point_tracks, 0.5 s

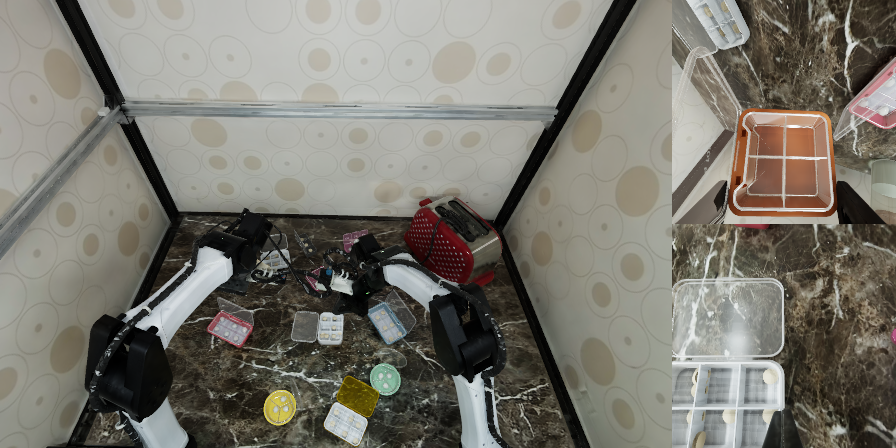R 3 228 908, -62 62 47, 6 -56 82, 2. L -254 121 862, -34 26 90, -17 93 -33, 70. Camera 900, 1 -67 -74
0: (367.3, 286.0, 0.851)
1: (336.7, 313.6, 0.899)
2: (337.2, 307.1, 0.917)
10: (239.3, 265.0, 0.754)
11: (230.0, 289.8, 0.847)
12: (239.7, 254.8, 0.877)

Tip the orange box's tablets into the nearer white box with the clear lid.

0: (352.0, 275.6, 0.816)
1: (320.2, 293.3, 0.887)
2: (323.1, 287.6, 0.902)
10: (216.0, 254.9, 0.797)
11: (223.8, 282.9, 0.894)
12: (226.0, 251.3, 0.923)
